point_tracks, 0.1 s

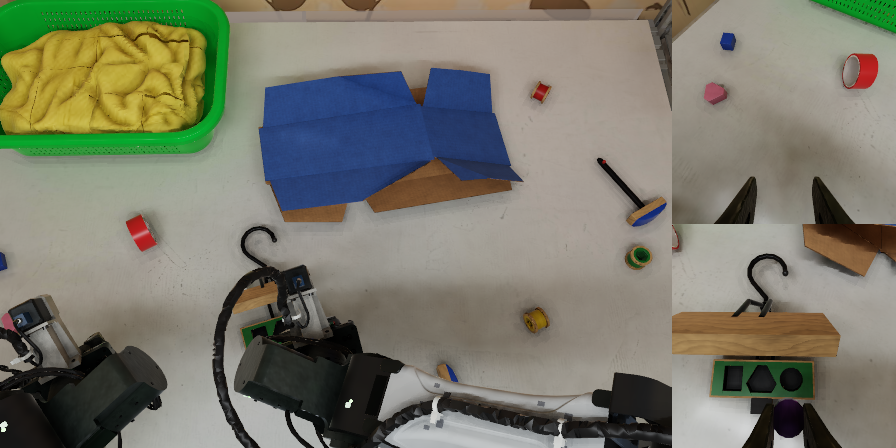R -38 135 773, -22 -24 94, 95 -29 14, 21. L -308 153 747, -30 -32 90, 88 -46 13, 40. Camera 834, -1 -40 -92
0: (325.2, 376.4, 0.660)
1: (290.4, 335.8, 0.770)
2: (321.5, 325.6, 0.776)
10: (75.9, 407.3, 0.640)
11: (106.7, 337.6, 0.751)
12: (60.4, 361.5, 0.743)

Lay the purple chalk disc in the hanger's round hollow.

0: (325.8, 376.2, 0.677)
1: (303.0, 334.5, 0.791)
2: (317.9, 329.8, 0.793)
10: (56.7, 396.3, 0.648)
11: (94.5, 329.7, 0.761)
12: (46.0, 348.8, 0.752)
